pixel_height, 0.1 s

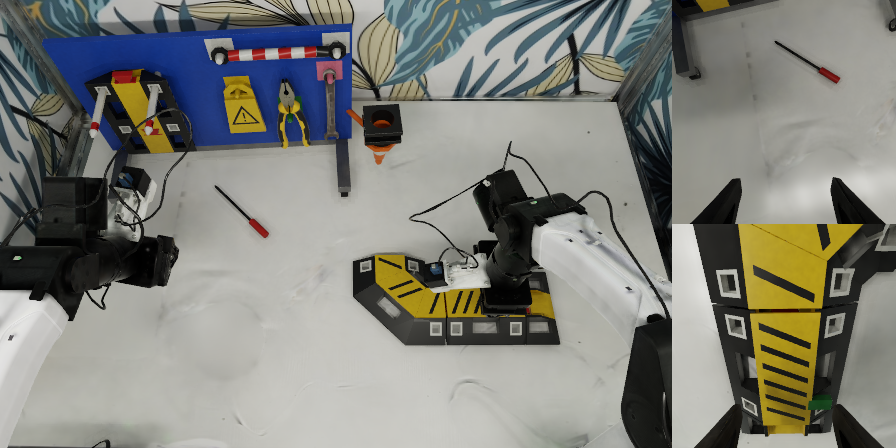R 228 788 298, 0 100 1, 1 -1 100, 64. L -284 673 323, 10 85 51, 98 0 -20, 63. Camera 861, -2 88 48, 100 2 0

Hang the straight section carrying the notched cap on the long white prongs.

R488291064503500501499 L151251188500500500501
